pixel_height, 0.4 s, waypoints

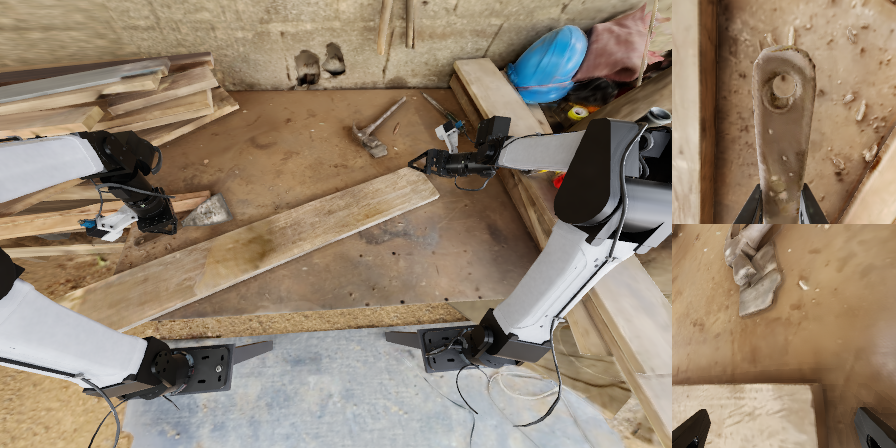R 274 520 452, -65 62 45, 76 55 33, 95. L -410 516 233, -14 99 -11, -54 2 84, 24. Camera 563, 2 90 43, 100 -3 0

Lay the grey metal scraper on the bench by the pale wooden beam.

L174235027502500501495
